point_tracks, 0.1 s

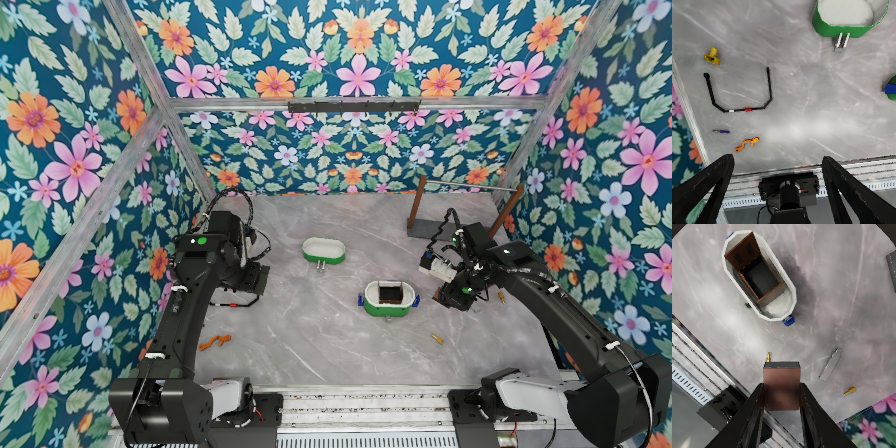R 280 183 770, -19 49 85, 61 -62 49, 35. L -224 147 759, 5 41 91, 99 12 -11, 88. Camera 888, -1 -63 -78
0: (473.0, 280.2, 0.668)
1: (441.2, 304.0, 0.757)
2: (450.5, 288.0, 0.784)
10: (229.0, 269.4, 0.650)
11: (267.5, 285.7, 0.753)
12: (226.4, 279.6, 0.765)

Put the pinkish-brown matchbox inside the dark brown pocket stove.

0: (457.6, 272.5, 0.682)
1: (428.8, 298.8, 0.767)
2: (434.7, 282.0, 0.797)
10: (229.0, 269.4, 0.650)
11: (267.4, 285.7, 0.753)
12: (226.4, 279.7, 0.765)
